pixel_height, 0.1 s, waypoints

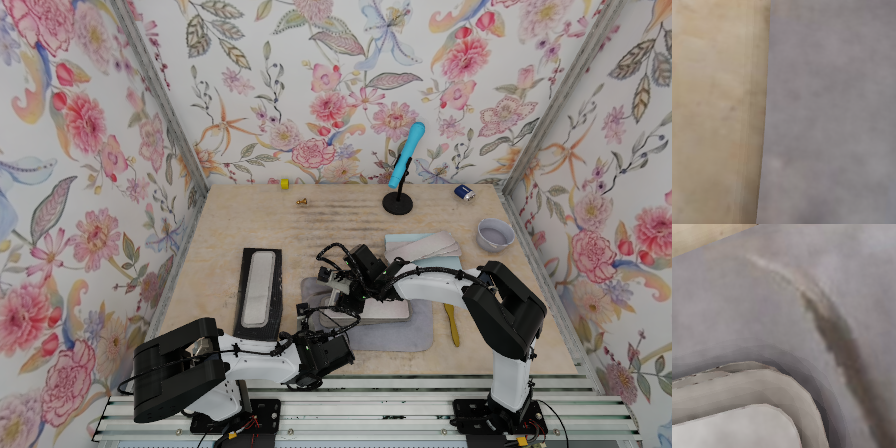R 2 821 406, -55 82 17, 26 -2 97, 64. L -79 846 308, -10 74 67, 98 -3 17, 38. Camera 863, 0 77 64, 100 1 0

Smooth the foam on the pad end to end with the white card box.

R339298040501502502489 L305339011497500505499
